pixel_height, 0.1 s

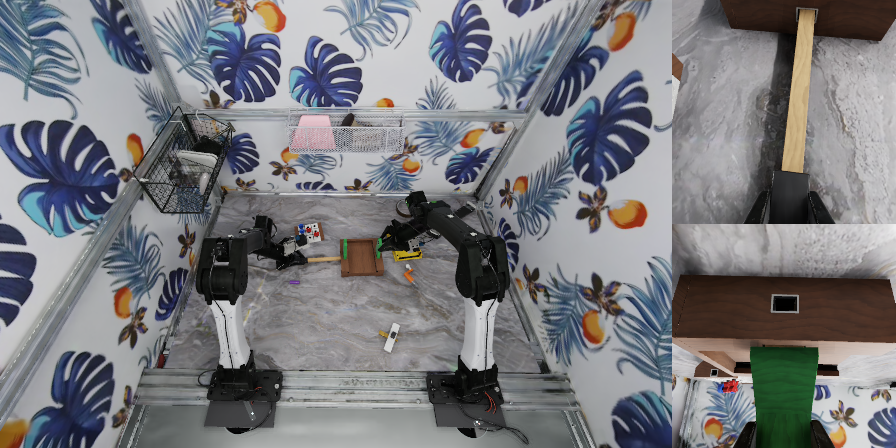R 162 805 558, -69 72 0, 3 3 -100, 30. L -125 880 544, 71 69 13, 17 1 -99, 21. Camera 907, 0 78 63, 100 0 0

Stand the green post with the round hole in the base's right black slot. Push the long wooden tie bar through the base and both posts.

R377249100497494504487 L297263029498497504488
